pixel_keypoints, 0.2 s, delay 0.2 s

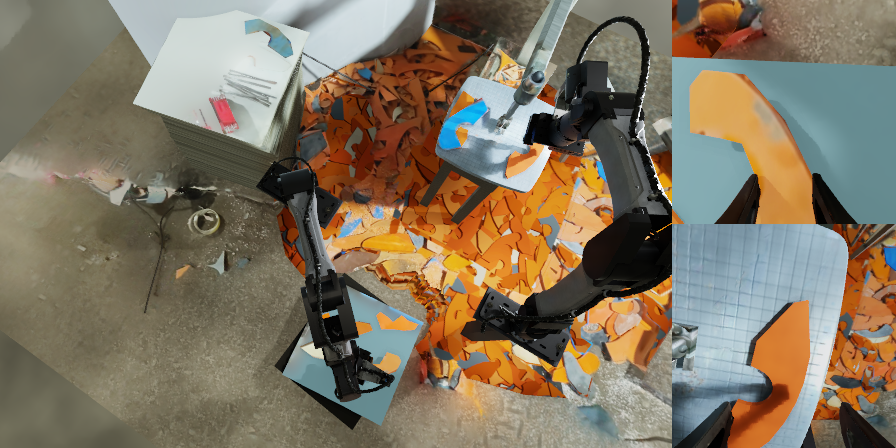R 466 -184 934, 8 3 100, 96 26 -9, 76. L 90 432 1228, 46 43 78, -39 88 -27, 39. Camera 1420, 0 -28 -96

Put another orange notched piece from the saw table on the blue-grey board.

R734358491685371493731387492 L514709508532724511534715502
